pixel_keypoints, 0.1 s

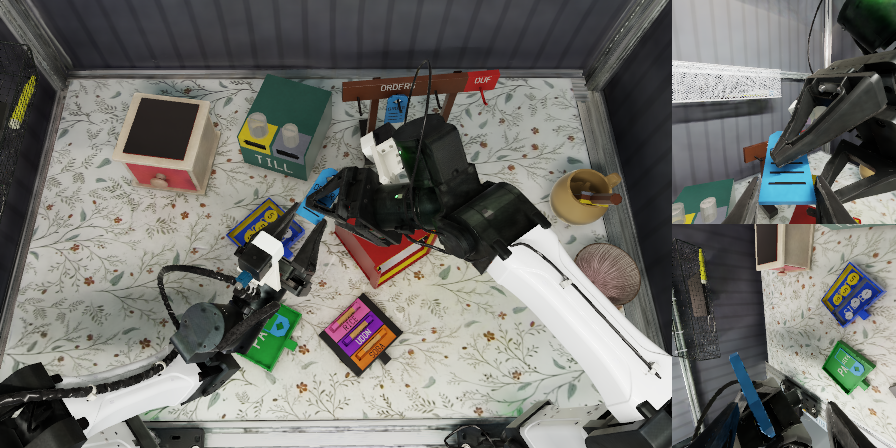R -9 -18 698, -79 3 61, 58 36 73, 58. L -40 -5 693, 53 -85 3, 83 52 -19, 35. Camera 928, 1 -40 -92

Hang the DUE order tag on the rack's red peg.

R574487469484440476514474476 L422607504481505486460485522
